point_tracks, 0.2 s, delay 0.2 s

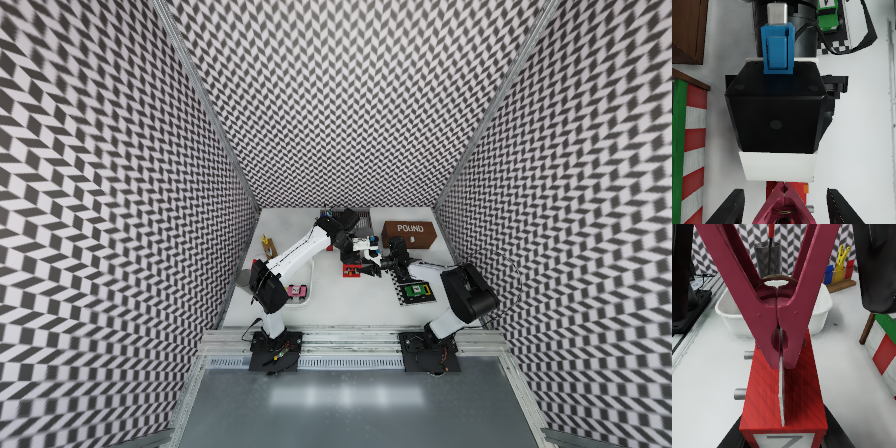R 103 187 830, -96 17 21, 0 -77 64, 34. L 89 134 763, 52 54 66, 0 77 -63, 51. Camera 896, -1 -63 -77
0: (387.1, 262.8, 0.804)
1: (359.8, 272.0, 0.812)
2: (358.9, 260.8, 0.847)
10: (343.4, 242.9, 0.683)
11: (358.5, 264.9, 0.740)
12: (357.2, 249.4, 0.786)

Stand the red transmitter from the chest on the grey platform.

0: (387.1, 262.8, 0.804)
1: (359.5, 268.4, 0.823)
2: (359.2, 264.2, 0.836)
10: (338.5, 239.1, 0.663)
11: (354.6, 262.0, 0.720)
12: (353.5, 246.0, 0.766)
